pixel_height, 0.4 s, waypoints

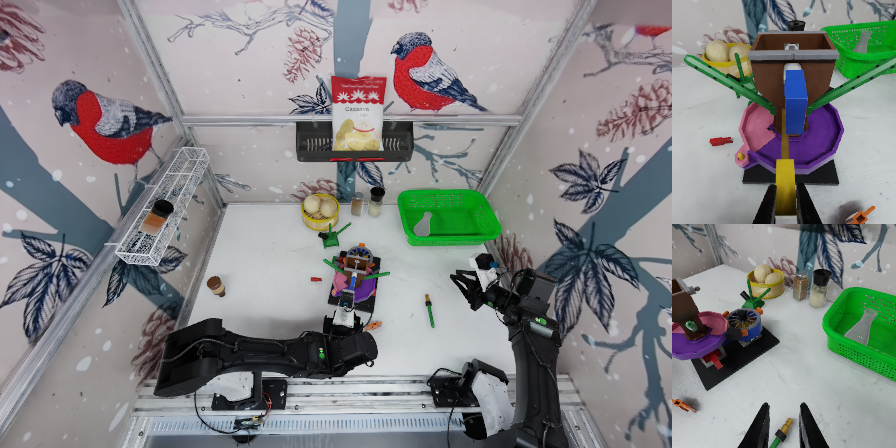R 345 673 379, -53 38 76, 81 -1 58, 21. L 36 745 321, 18 36 92, 98 1 -19, 13. Camera 901, 0 76 65, 100 -1 0

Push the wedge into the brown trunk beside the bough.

R457276228500500500499 L348308151499503500487
